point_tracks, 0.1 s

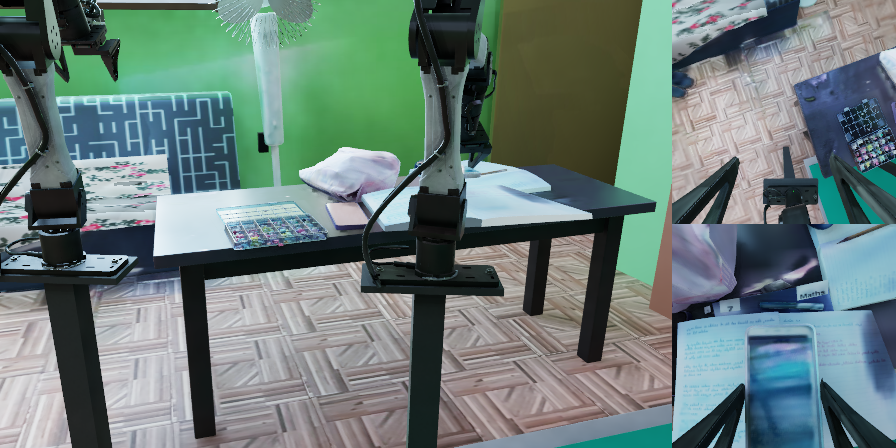R 242 -121 1247, -4 69 72, 98 -9 15, 75. L -486 -294 1183, 5 71 71, 100 -1 -6, 92. Camera 393, 0 -95 -32
0: (463.5, 119.0, 1.160)
1: (430.4, 167.9, 1.240)
2: (474.1, 164.3, 1.254)
10: (67.7, 17.1, 1.098)
11: (117.6, 74.2, 1.179)
12: (62.5, 75.5, 1.186)

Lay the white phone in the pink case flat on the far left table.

0: (447.1, 111.7, 1.156)
1: (417.0, 158.3, 1.241)
2: (453.9, 155.8, 1.253)
